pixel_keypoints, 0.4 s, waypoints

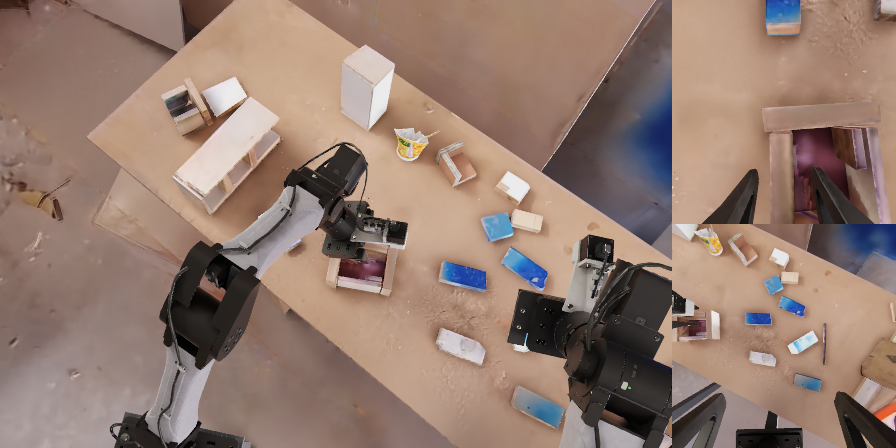R 288 118 761, 10 -10 99, 97 21 -8, 92. L 55 43 1074, 48 43 77, -24 90 -35, 46. Camera 1060, 0 -36 -93

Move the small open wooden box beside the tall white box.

L499492501528544508531526494
